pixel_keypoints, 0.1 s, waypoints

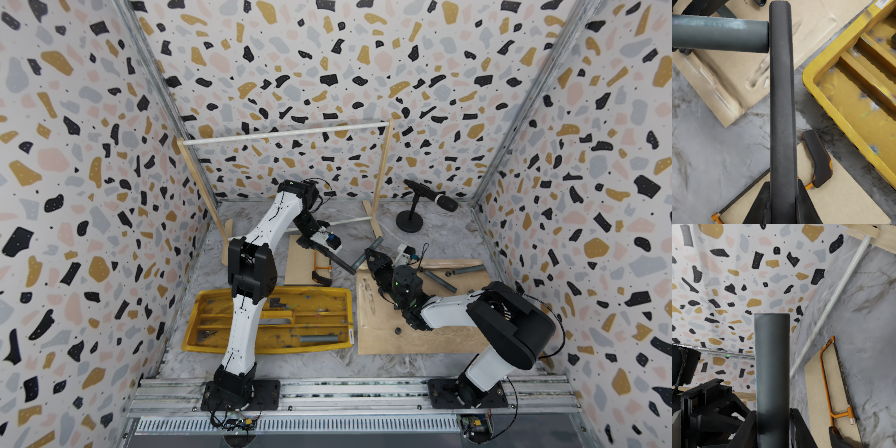R 104 93 872, -45 -60 66, 28 61 74, 18. L -31 88 885, 46 73 51, -64 67 -38, 14. Camera 894, 1 -64 -77

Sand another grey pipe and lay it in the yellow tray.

R555587502532542510533547494 L469497508487539514491533507
